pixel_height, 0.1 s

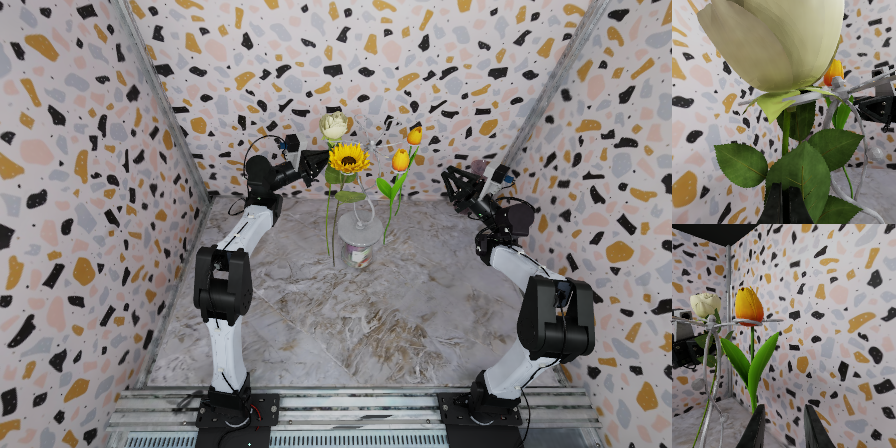R 309 487 590, -68 -37 63, 69 -2 73, 28. L -2 477 643, 89 -28 36, 42 20 -89, 4. Camera 885, 2 76 65, 100 -3 0

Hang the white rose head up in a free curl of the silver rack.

R451173398500500500501 L330154410501500500499
